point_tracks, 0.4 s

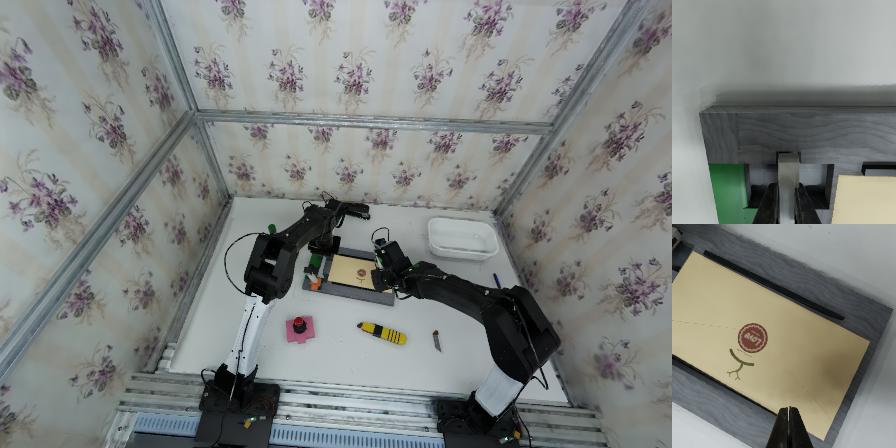R 142 168 924, -16 14 98, 96 -20 19, 0. L -38 109 1037, 1 53 85, 98 15 -11, 12. Camera 889, 1 -65 -76
0: (393.9, 278.1, 0.806)
1: (377.6, 277.2, 0.922)
2: (383.4, 275.8, 0.925)
10: (323.9, 237.9, 0.935)
11: (329.8, 254.9, 1.035)
12: (321.1, 253.5, 1.039)

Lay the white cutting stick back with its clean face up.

10: (323.8, 240.1, 0.941)
11: (329.7, 255.5, 1.044)
12: (322.1, 254.2, 1.047)
